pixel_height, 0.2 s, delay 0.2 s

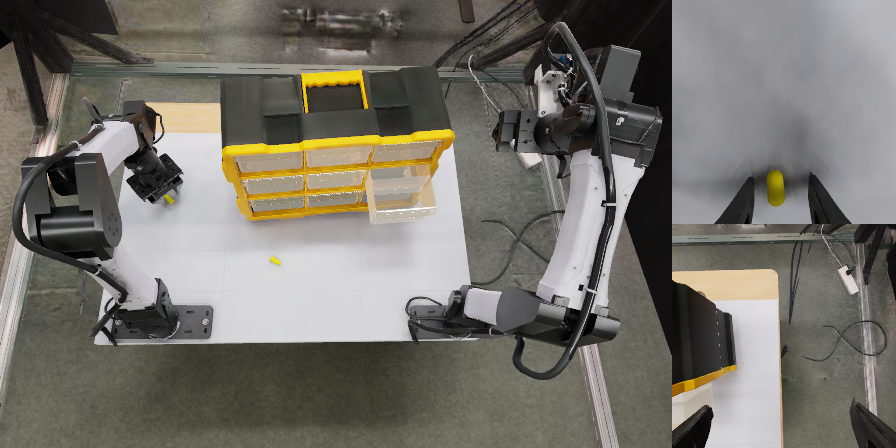R 356 620 403, 2 86 51, 100 -1 -1, 92. L -333 920 407, 5 100 -5, 72 0 69, 35. Camera 934, 5 93 35, 100 -5 0

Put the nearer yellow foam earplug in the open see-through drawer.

R514153304502484496437 L168195015500500500470
